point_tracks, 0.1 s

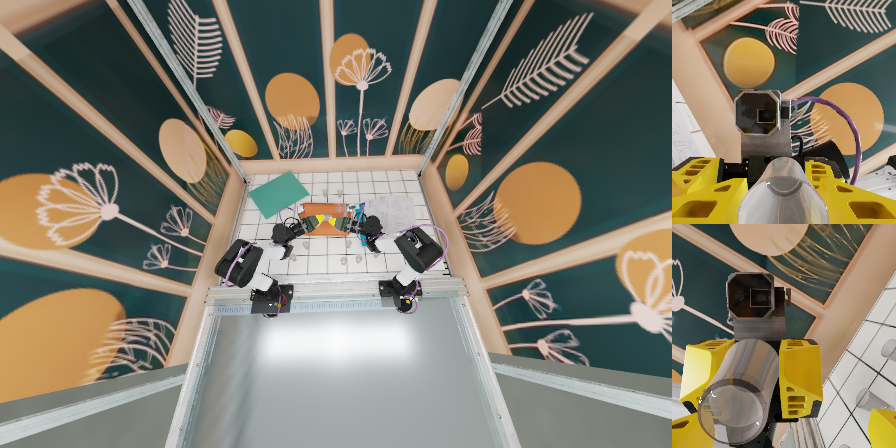R -18 -14 848, -97 -26 3, 4 -3 100, 65. L -62 -28 828, 88 -47 -1, -1 1 -100, 31. Camera 946, -2 -49 -87
0: (357.7, 227.8, 0.844)
1: (331.3, 221.1, 0.805)
2: (332.5, 220.8, 0.891)
10: (297.9, 230.2, 0.829)
11: (321.5, 217.4, 0.802)
12: (322.4, 217.7, 0.853)

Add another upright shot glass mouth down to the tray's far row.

0: (357.3, 226.1, 0.830)
1: (331.1, 218.3, 0.784)
2: (331.7, 217.1, 0.870)
10: (298.0, 230.1, 0.828)
11: (321.8, 217.3, 0.807)
12: (322.5, 217.6, 0.846)
